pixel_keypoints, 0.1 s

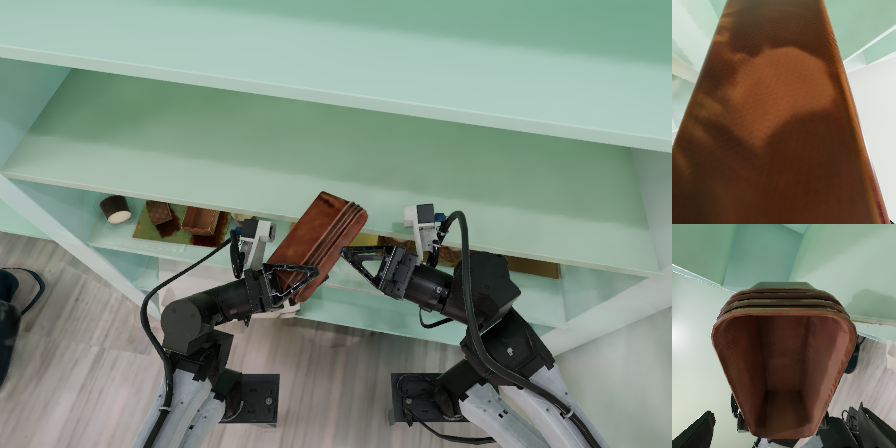R 27 50 612, -90 -35 25, 19 20 96, 91. L -32 77 615, 94 -32 -10, -17 -18 -97, 72. Camera 917, 2 -48 -88

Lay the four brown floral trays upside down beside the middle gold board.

R614622473532563464539573477 L406611500472573504485578497
